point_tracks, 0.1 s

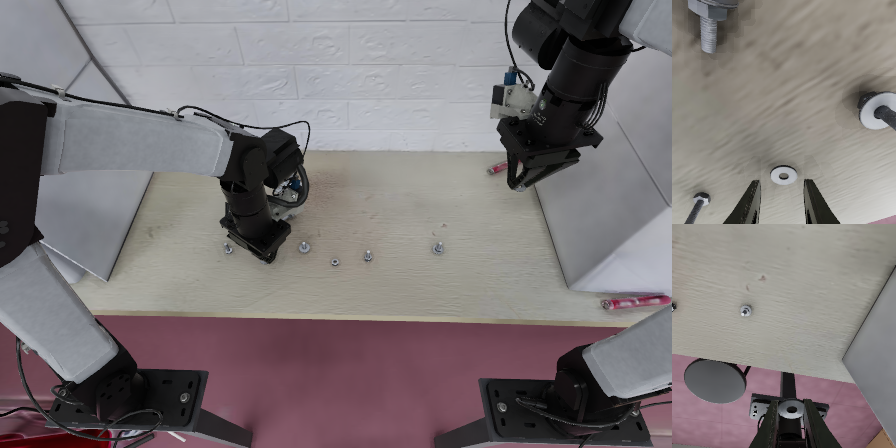R 261 -62 488, 3 60 80, 98 -18 10, 19. L -130 53 625, 0 61 80, 81 47 -36, 32. Camera 556, -2 -59 -81
0: (563.5, 105.7, 0.392)
1: (508.3, 182.1, 0.486)
2: (533.5, 177.6, 0.490)
10: (250.8, 211.0, 0.529)
11: (274.4, 260.4, 0.616)
12: (253.6, 246.1, 0.634)

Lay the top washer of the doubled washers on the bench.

0: (563.3, 105.6, 0.393)
1: (509.7, 181.8, 0.487)
2: (531.9, 177.9, 0.490)
10: (251.1, 186.4, 0.490)
11: (277.8, 241.6, 0.578)
12: (256.2, 225.7, 0.598)
